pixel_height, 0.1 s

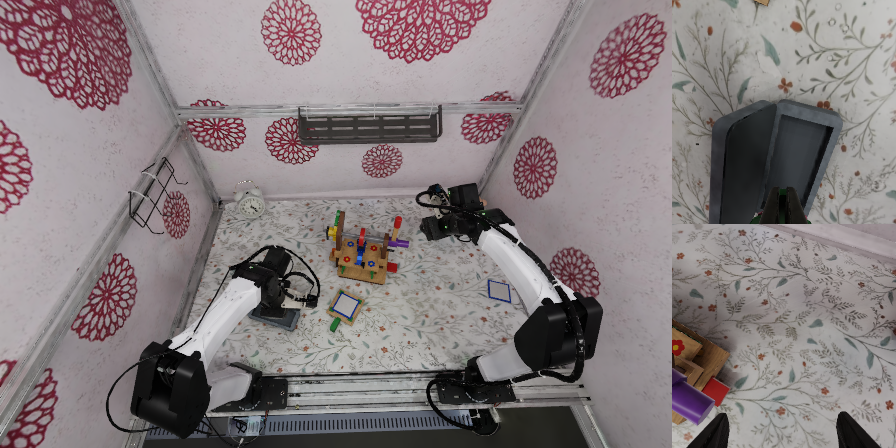R 287 657 543, -15 77 61, 95 -6 30, 61. L -161 783 343, 9 98 17, -12 18 -98, 4. Camera 891, -1 77 64, 100 1 0

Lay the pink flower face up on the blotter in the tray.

R430223265514511500499 L287300127504482488496
